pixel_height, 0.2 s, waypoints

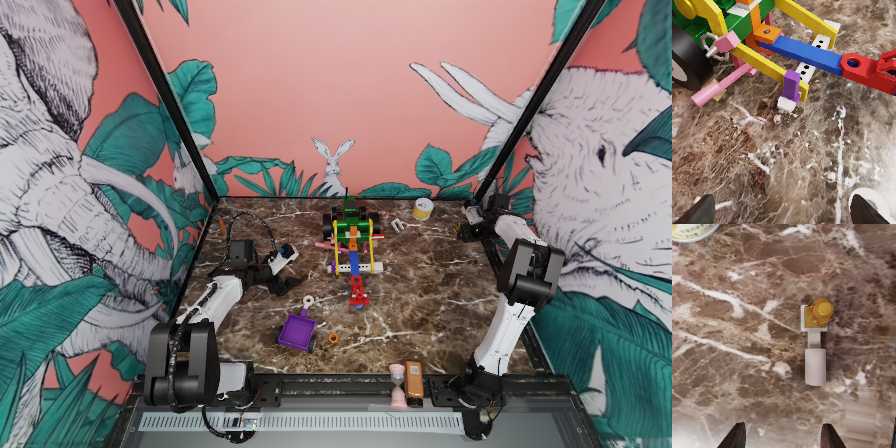R 500 814 619, -6 89 46, 99 -1 15, 41. L -119 754 424, 73 56 40, 48 0 -88, 76. Camera 880, 1 77 63, 100 -2 0

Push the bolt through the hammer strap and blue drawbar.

R467233051504497501499 L294272126499499500501
